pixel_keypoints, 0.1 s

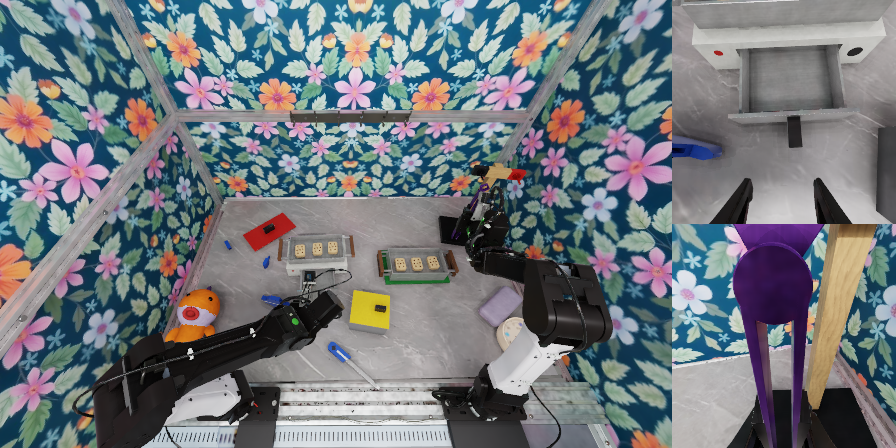R 455 -46 837, 20 -61 77, 98 16 -13, 25. L -71 240 730, 0 1 100, 100 1 0, 46. Camera 804, 0 -63 -77

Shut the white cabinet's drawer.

R642512491628476487639478489 L476645520489619518467620515
